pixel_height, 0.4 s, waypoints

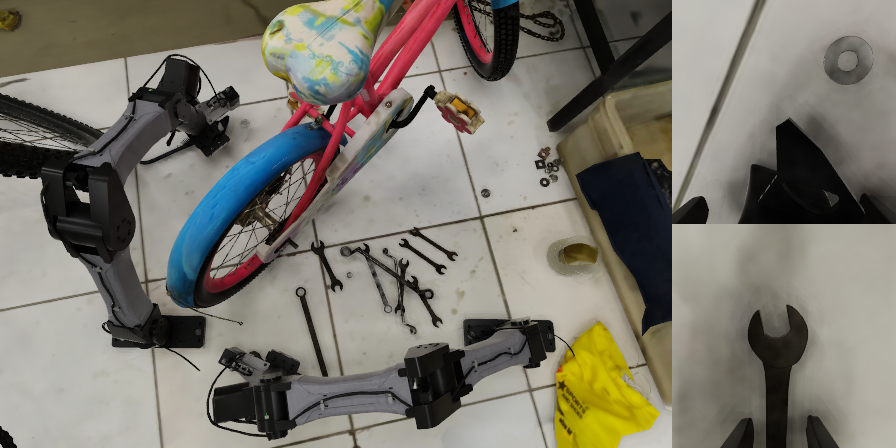R -122 867 -139, -15 99 8, 42 -1 91, 33. L -298 858 420, 6 96 28, 63 18 -76, 90. Camera 881, 1 98 21, 100 -1 0

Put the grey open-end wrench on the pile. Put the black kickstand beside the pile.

R275370013500500502502 L210130023501500500501
